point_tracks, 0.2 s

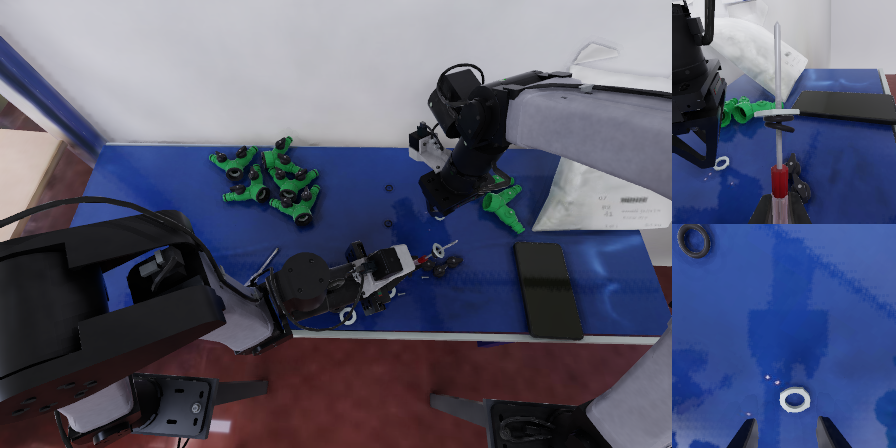R 190 -34 575, 0 40 92, 88 -44 19, 36. L 116 62 488, 94 -25 22, 31 90 -29, 10. Camera 549, -4 -43 -90
0: (466.0, 168.2, 0.465)
1: (428.4, 211.8, 0.570)
2: (453.5, 198.6, 0.581)
10: (338.1, 287.3, 0.461)
11: (415.3, 273.6, 0.484)
12: (407.9, 255.2, 0.493)

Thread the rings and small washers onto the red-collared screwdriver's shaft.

0: (464.2, 172.3, 0.476)
1: (430.0, 216.0, 0.580)
2: (454.8, 202.7, 0.590)
10: (338.1, 287.2, 0.461)
11: (414.1, 270.5, 0.485)
12: (409.1, 258.2, 0.491)
